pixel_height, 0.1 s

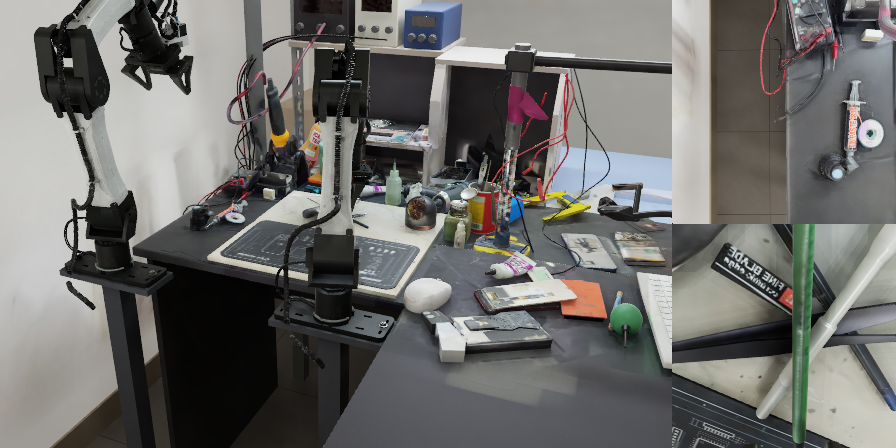R 18 559 1345, -7 99 -8, 99 8 9, 28. L -359 317 1428, 17 89 43, 92 1 -39, 94. Camera 619, 0 41 91, 100 0 0

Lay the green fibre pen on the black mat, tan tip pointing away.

R344209054502500503499
